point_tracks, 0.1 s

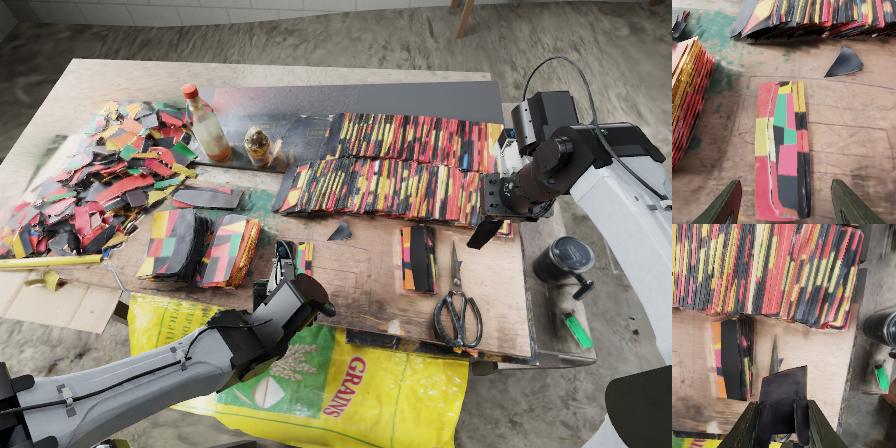R 277 -25 608, 2 22 98, 100 5 -3, 34. L -83 118 663, 6 -25 97, 100 5 -5, 65. Camera 700, 0 -50 -87
0: (529.6, 187.8, 0.491)
1: (478.0, 209.1, 0.609)
2: (509.3, 210.5, 0.608)
10: (278.7, 318.0, 0.547)
11: (314.4, 286.9, 0.661)
12: (270.6, 284.4, 0.665)

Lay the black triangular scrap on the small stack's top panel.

0: (529.4, 187.8, 0.491)
1: (479.2, 209.2, 0.609)
2: (508.1, 210.5, 0.608)
10: (295.5, 269.0, 0.553)
11: (332.7, 257.7, 0.665)
12: (294.7, 250.2, 0.676)
